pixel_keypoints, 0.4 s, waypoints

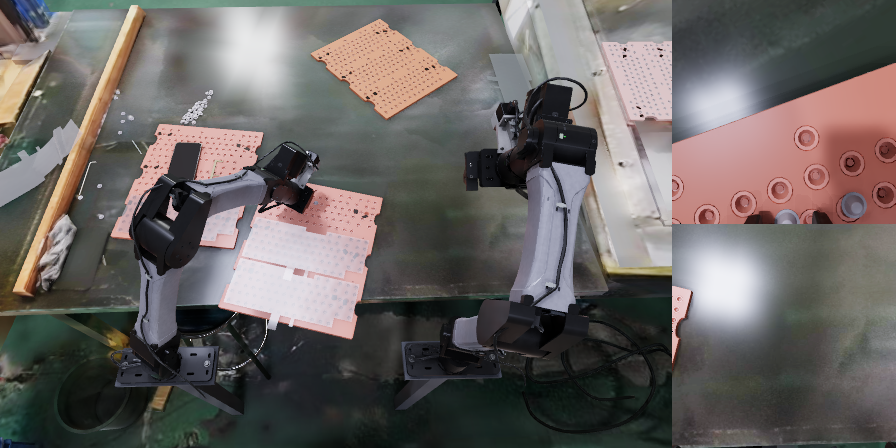R 297 -91 782, -1 5 100, 100 -1 1, 92. L -87 -71 1092, 28 5 96, 84 48 -27, 25. Camera 932, 1 -51 -86

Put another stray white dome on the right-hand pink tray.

R683411500 L436426437465431442453421440
